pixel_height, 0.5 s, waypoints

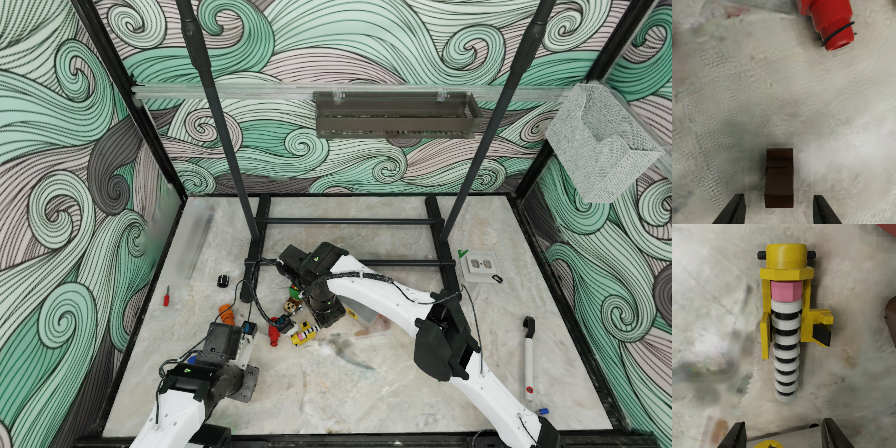R -24 779 338, -1 100 1, -51 -1 86, 40. L -202 806 205, 7 95 29, 97 0 -25, 38. Camera 844, 1 78 63, 100 -1 0

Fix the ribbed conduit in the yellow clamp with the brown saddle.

R323317066500500500501 L245376031501500499501
